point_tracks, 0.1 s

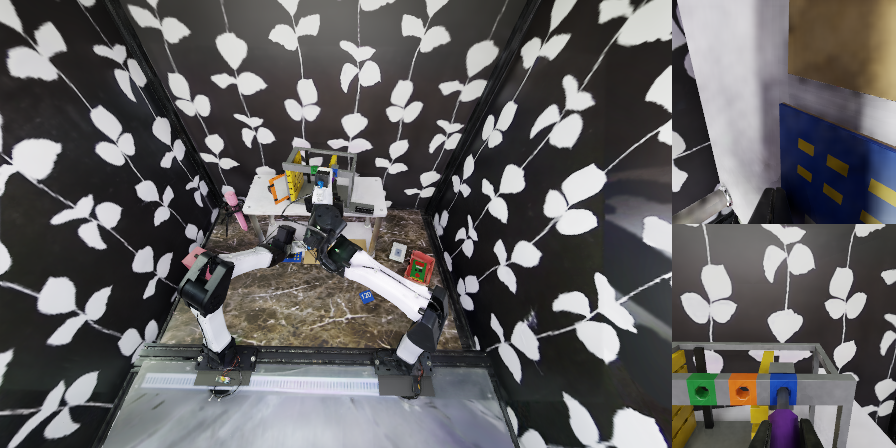R -15 -114 628, 19 -84 51, 98 16 -11, 18. L -208 81 1007, 0 -13 99, -1 99 13, 0. Camera 908, 2 -64 -77
0: (321.1, 218.6, 0.567)
1: (324.3, 182.7, 0.630)
2: (337.3, 184.5, 0.626)
10: (284.0, 248.4, 0.888)
11: (290.1, 244.1, 1.008)
12: (290.0, 239.8, 1.006)

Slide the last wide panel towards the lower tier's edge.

0: (321.8, 218.8, 0.564)
1: (328.0, 183.1, 0.626)
2: (334.9, 184.1, 0.624)
10: (283.7, 250.1, 0.887)
11: (289.6, 245.7, 1.008)
12: (289.5, 241.4, 1.005)
